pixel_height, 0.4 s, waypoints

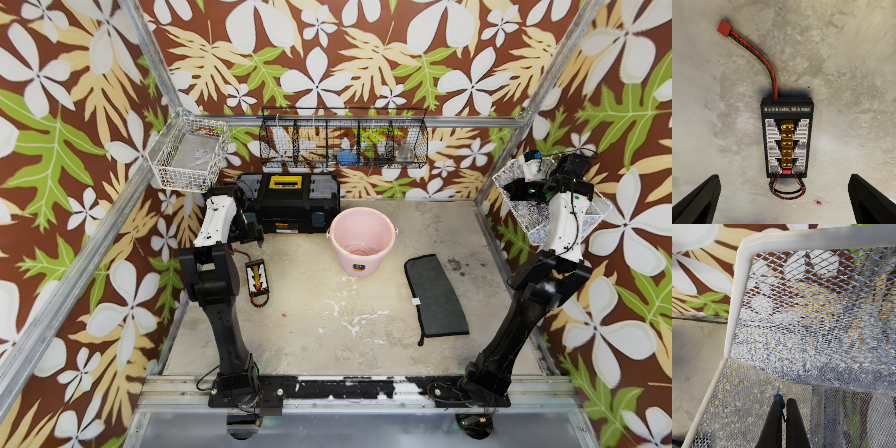R 566 620 658, -17 63 76, 99 9 14, 2. L -300 768 519, 1 100 -2, 95 0 30, 89. Camera 894, 0 78 63, 100 0 0

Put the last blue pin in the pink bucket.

R510184289506499499498 L246248126500500500499
